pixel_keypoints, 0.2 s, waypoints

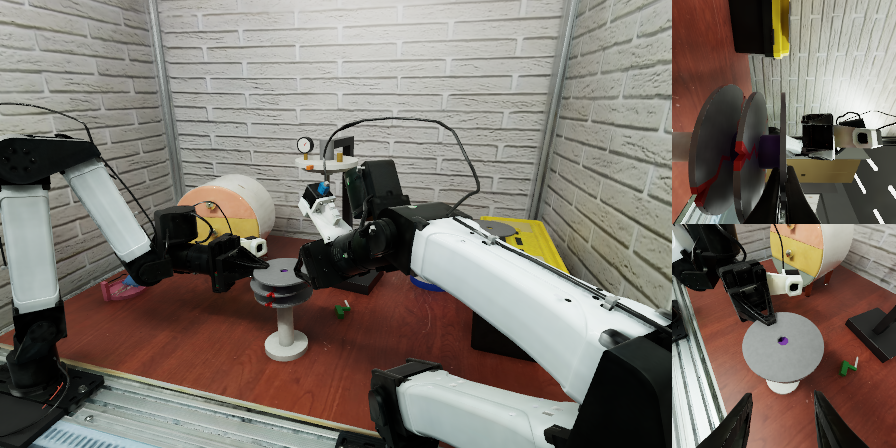R -37 68 587, -57 26 78, 76 -22 62, 47. L -140 82 677, 96 10 -27, 1 -95 -32, 4. Camera 462, 0 -95 -32

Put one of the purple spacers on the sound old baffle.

R522541500459573497494553502 L370547497425552499425566496
